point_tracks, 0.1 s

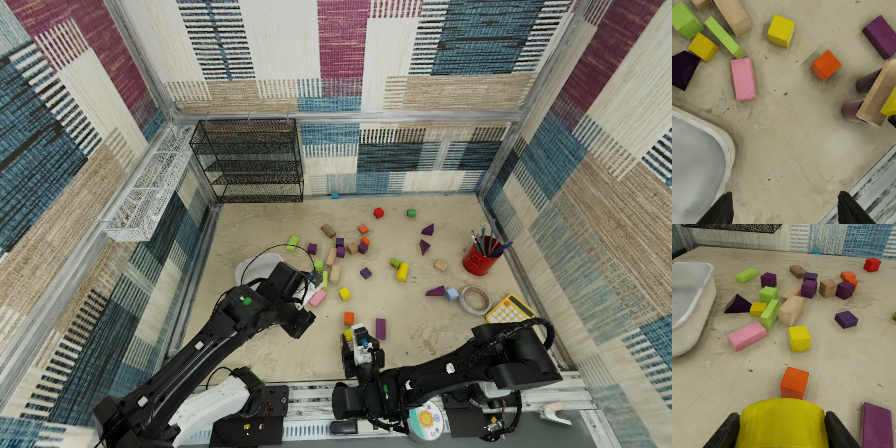R 49 302 763, -25 -50 83, 96 -20 17, 52. L -89 232 735, 30 33 89, 72 53 -44, 61. Camera 889, -1 -63 -78
0: (369.9, 378.9, 0.664)
1: (341.3, 339.9, 0.757)
2: (366.8, 332.7, 0.769)
10: (279.5, 310.7, 0.628)
11: (312.4, 324.3, 0.717)
12: (291.5, 303.1, 0.753)

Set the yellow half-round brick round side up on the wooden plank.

0: (369.6, 378.0, 0.677)
1: (348.9, 338.6, 0.776)
2: (359.5, 335.4, 0.781)
10: (279.5, 310.6, 0.628)
11: (312.5, 324.3, 0.717)
12: (291.5, 303.0, 0.753)
